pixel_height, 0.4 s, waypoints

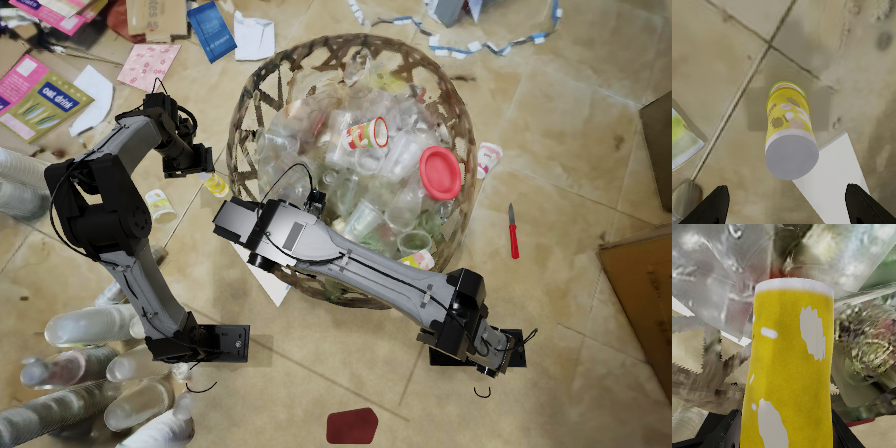R -72 627 101, 3 100 7, 94 0 -34, 51. L -381 802 358, 0 100 3, 99 -1 15, 76. Camera 964, -1 97 25, 100 1 0

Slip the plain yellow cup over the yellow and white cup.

R298258345499499500498 L196166178503500501501
